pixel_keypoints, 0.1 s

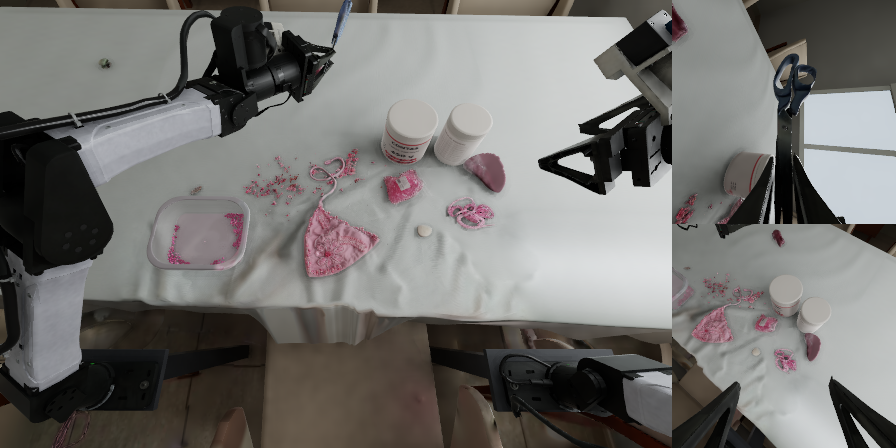R 303 -102 352, -37 -17 91, 80 -55 22, 88. L -16 -323 532, 73 -53 44, 23 -41 -88, 17. Camera 554, -1 -37 -93

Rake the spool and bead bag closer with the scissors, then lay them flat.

R876363500707415499760352501 L451273532494236557493252525
